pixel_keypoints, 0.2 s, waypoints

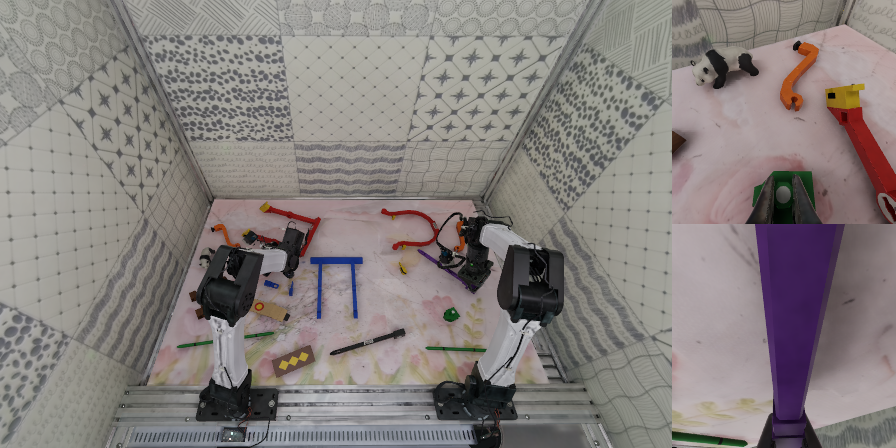R 446 202 930, 22 76 61, 71 -55 44, 16. L -275 112 990, -75 -3 67, 50 -69 53, 14. Camera 881, 0 -64 -77

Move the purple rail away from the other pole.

R638559509634601508638595501 L441560508421551501416558508
